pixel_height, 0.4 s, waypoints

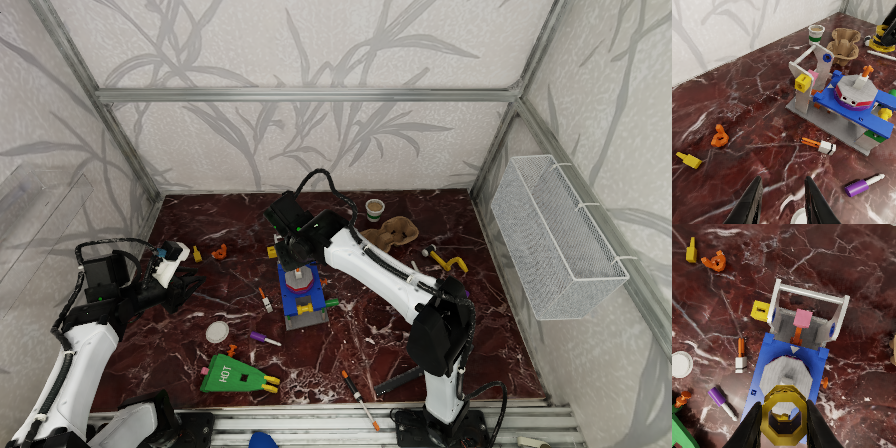R -97 675 456, -26 86 44, 88 3 47, 32. L -326 690 404, 56 50 66, 77 0 -64, 31. Camera 892, 0 78 63, 100 0 0

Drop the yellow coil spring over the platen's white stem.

R296258204498499496468 L196276202500501500501
